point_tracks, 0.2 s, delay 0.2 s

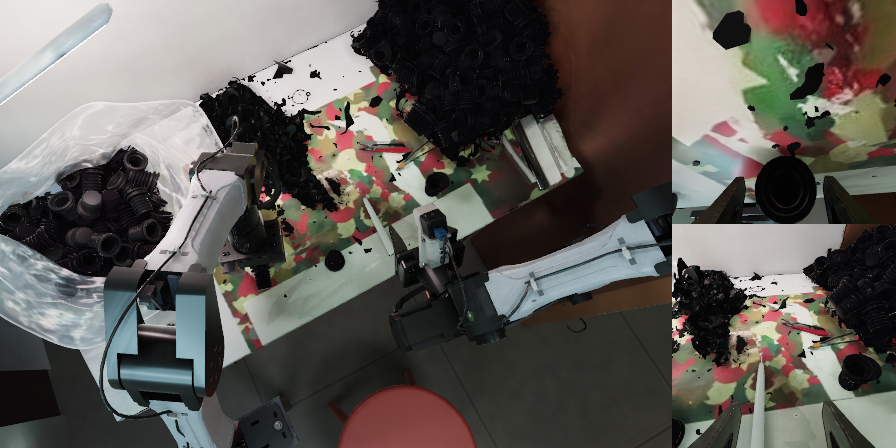R 122 3 737, -33 -74 59, 94 -34 11, 58. L -134 78 784, 7 59 80, 98 -19 6, 57. Camera 798, 0 -29 -96
0: (443.8, 284.6, 0.666)
1: (387.8, 233.6, 0.733)
2: (430.9, 217.8, 0.741)
10: (244.5, 228.4, 0.687)
11: (281.8, 263.6, 0.786)
12: (238.9, 272.1, 0.782)

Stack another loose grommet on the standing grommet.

0: (443.8, 284.6, 0.666)
1: (388.0, 233.6, 0.733)
2: (430.8, 217.9, 0.741)
10: (241.0, 222.2, 0.664)
11: (280.0, 258.3, 0.764)
12: (235.0, 267.1, 0.760)
